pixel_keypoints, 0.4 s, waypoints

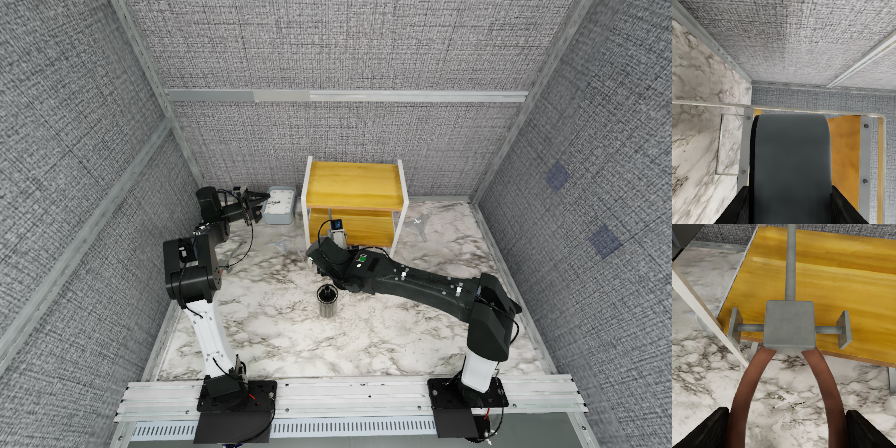R -1 84 810, -12 -20 97, 99 -9 10, 71. L -228 -74 935, 87 -33 35, 2 -71 -71, 46. Camera 882, 1 -65 -76

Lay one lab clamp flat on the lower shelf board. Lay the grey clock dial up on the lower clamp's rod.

R505566502491546505508543499 L396477486432456499433463466
